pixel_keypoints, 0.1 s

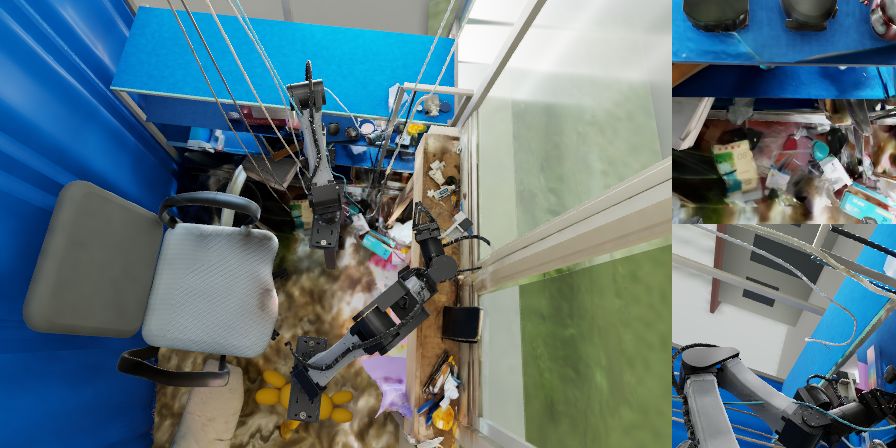R 226 -41 983, -22 -95 22, 31 14 94, 77. L -53 -259 1376, 10 -27 96, 99 9 -8, 69. Camera 1335, 0 -29 -96

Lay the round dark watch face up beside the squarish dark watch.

R596542500582472496585482504 L480394493498386492471383491
